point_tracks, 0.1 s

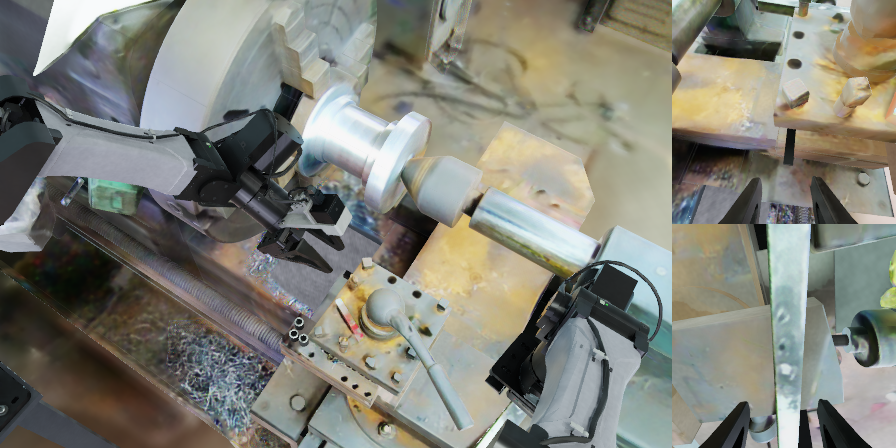R 233 222 763, -1 51 86, 72 60 -35, 52. L -8 44 867, 72 61 34, -44 77 -46, 37. Camera 925, 0 -50 -86
0: (552.5, 372.4, 0.660)
1: (499.2, 381.3, 0.776)
2: (546.6, 421.5, 0.751)
10: (266.0, 202.4, 0.826)
11: (321.0, 271.1, 0.853)
12: (338.8, 239.0, 0.880)

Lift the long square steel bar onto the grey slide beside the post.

0: (552.5, 372.3, 0.660)
1: (499.2, 381.2, 0.776)
2: (546.5, 421.2, 0.751)
10: (266.1, 203.3, 0.828)
11: (320.9, 271.9, 0.855)
12: (338.7, 240.0, 0.882)
